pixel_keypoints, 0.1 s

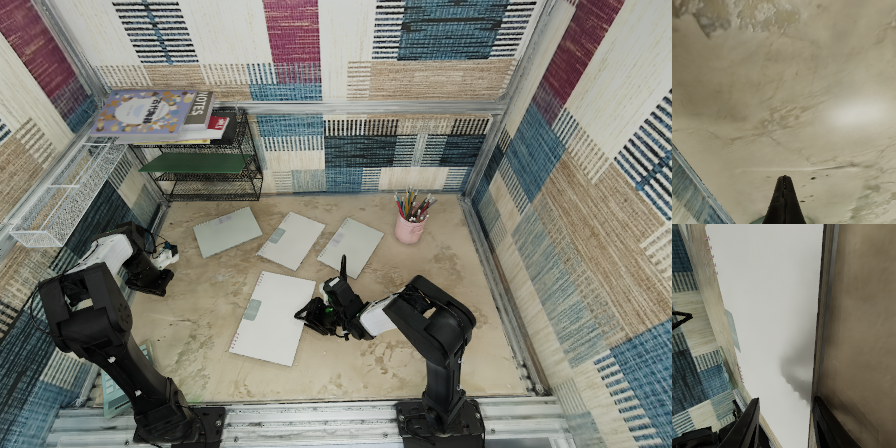R -94 269 913, -78 24 57, 57 64 51, 40. L -499 197 923, 1 64 76, 98 16 -14, 0. Camera 905, 0 -63 -78

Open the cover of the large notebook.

R496630484454625474469641484 L308569500
